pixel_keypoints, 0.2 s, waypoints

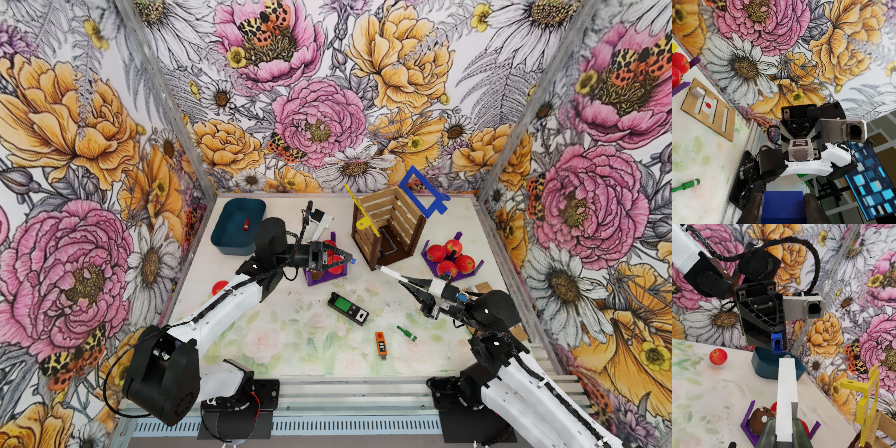R 158 131 655, -90 -42 15, 44 -87 23, 8. L 27 81 682, 100 4 2, 3 -14 -99, 24. Camera 879, 1 -64 -77

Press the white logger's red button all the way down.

R617618491567588485570575481 L467547481519549483518550473
